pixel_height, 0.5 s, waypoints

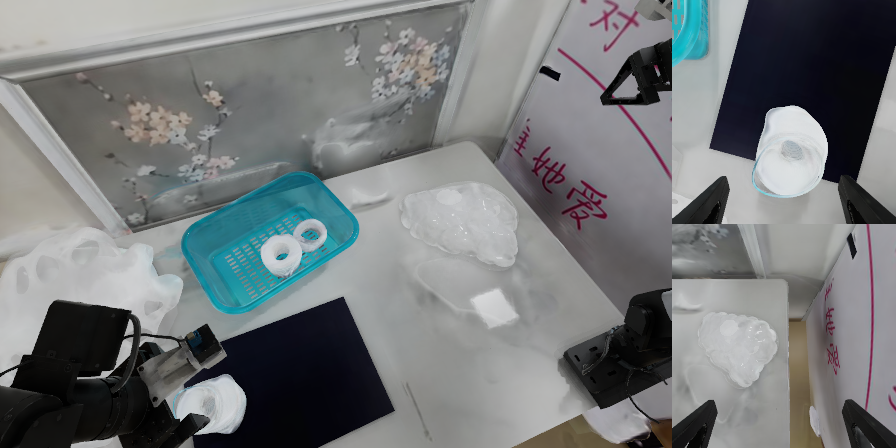R 426 326 464, -19 86 48, 94 2 34, 94. L -199 543 103, 31 92 25, 61 1 -79, 79. Camera 655, 0 82 58, 100 0 0

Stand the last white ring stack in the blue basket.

R637090329500500500501 L186406108498502499501
